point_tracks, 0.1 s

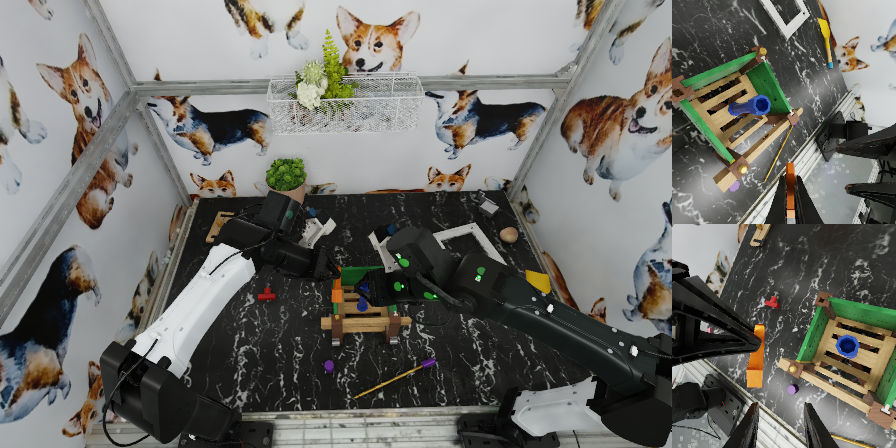R 60 127 698, -59 18 79, 80 -1 60, 33. L -3 105 728, 73 36 58, 64 -8 -76, 5. Camera 891, -1 -64 -76
0: (411.0, 284.5, 0.604)
1: (355.6, 288.6, 0.682)
2: (375.4, 285.4, 0.714)
10: (288.2, 256.5, 0.659)
11: (338.3, 274.4, 0.719)
12: (330.6, 274.0, 0.738)

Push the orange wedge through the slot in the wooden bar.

0: (410.9, 284.5, 0.604)
1: (355.5, 288.6, 0.683)
2: (375.4, 285.5, 0.715)
10: (291.5, 253.7, 0.669)
11: (343.1, 266.0, 0.727)
12: (337.4, 266.4, 0.743)
